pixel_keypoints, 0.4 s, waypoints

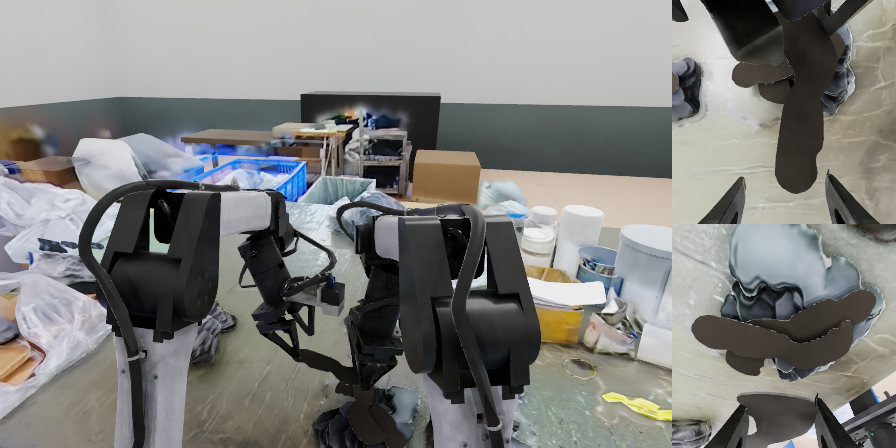R 42 241 638, -20 93 31, 18 35 -92, 43. L -59 199 677, 38 90 21, -35 35 -87, 56. Camera 560, 0 -93 -37

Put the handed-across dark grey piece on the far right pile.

R594598511571675512574704532 L399559520427663542423619564
